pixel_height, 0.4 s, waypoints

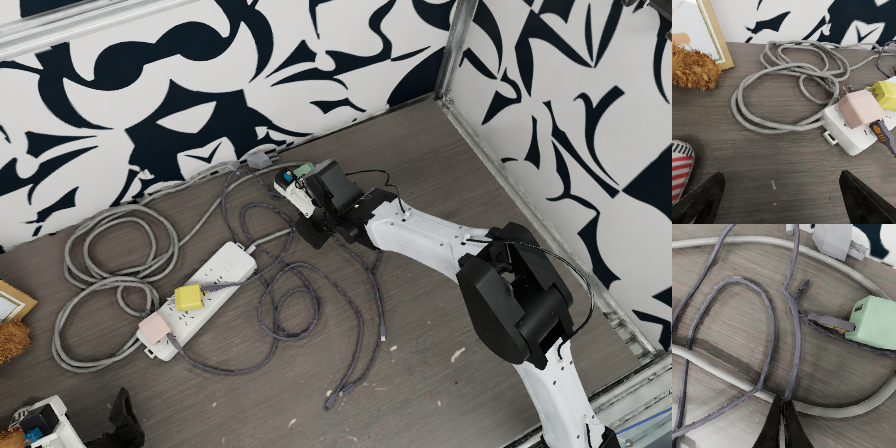R -71 749 413, -48 78 39, 61 -1 79, 4. L -381 711 63, -28 44 85, 93 -8 35, 95. Camera 776, -1 88 47, 100 1 0

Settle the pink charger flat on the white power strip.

R300219037501498504496 L103389070482539505501
